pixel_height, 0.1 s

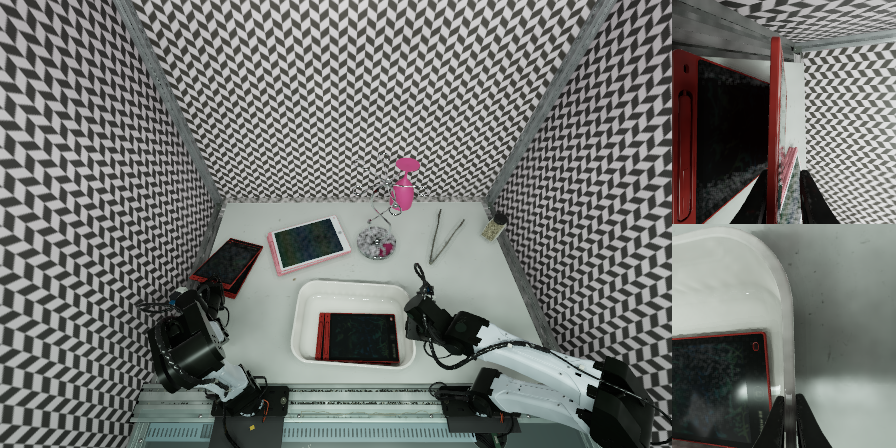R 216 837 292, -16 89 42, 97 21 -8, 8. L -396 827 436, -19 34 92, 8 -93 36, 20. Camera 910, -1 78 63, 100 1 0

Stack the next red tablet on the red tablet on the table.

R411332064492487499492 L218281067484499504522
